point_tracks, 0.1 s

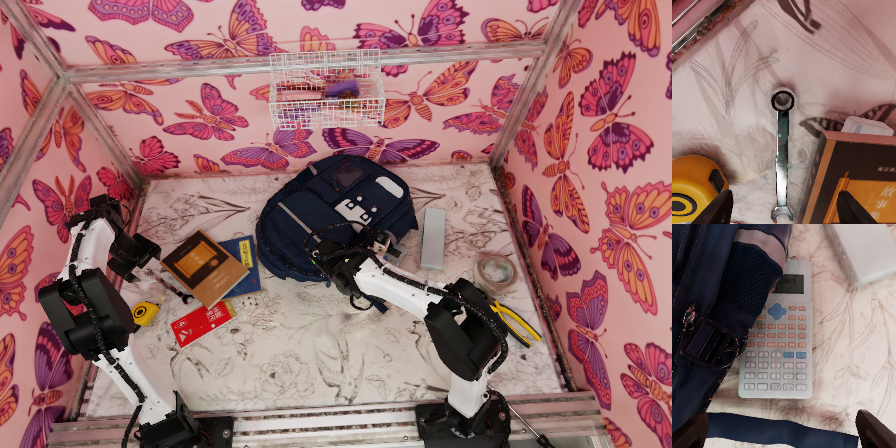R 88 127 979, 33 5 94, 84 43 -32, 93. L -492 114 1020, 2 48 88, 53 -75 40, 64. Camera 983, -3 -54 -84
0: (357.8, 278.6, 0.866)
1: (351.7, 264.2, 0.997)
2: (391.1, 285.6, 0.961)
10: (124.0, 248.0, 0.915)
11: (158.4, 255.2, 1.037)
12: (135.1, 280.8, 1.003)

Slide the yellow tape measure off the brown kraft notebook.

10: (120.8, 255.1, 0.905)
11: (159.4, 263.3, 1.024)
12: (129.1, 286.4, 0.995)
